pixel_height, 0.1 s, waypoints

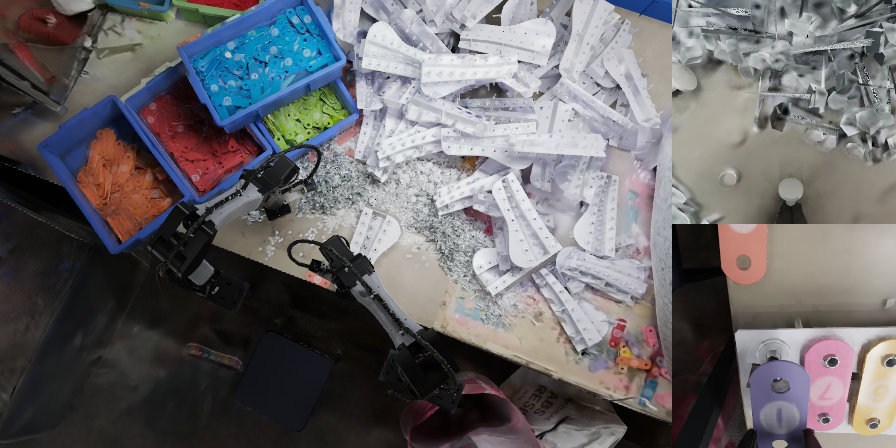R 48 1343 89, 3 100 -3, 36 2 93, 23. L -147 1394 308, 12 99 4, 38 -1 -93, 1. Camera 1408, 0 98 18, 100 0 0

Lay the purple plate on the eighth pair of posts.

R353285056500497500490 L281205017499500500499
